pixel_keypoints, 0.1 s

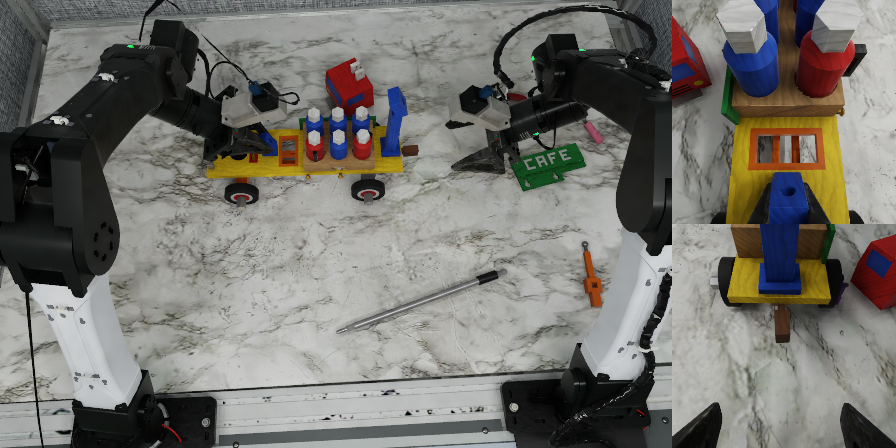R 197 -129 835, -79 25 56, -3 -93 37, 77. L -113 -127 808, 71 25 66, 3 92 -38, 18. Camera 790, -1 -38 -93

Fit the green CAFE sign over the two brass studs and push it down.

R701338474642432502631350500 L362336500429389504430372496
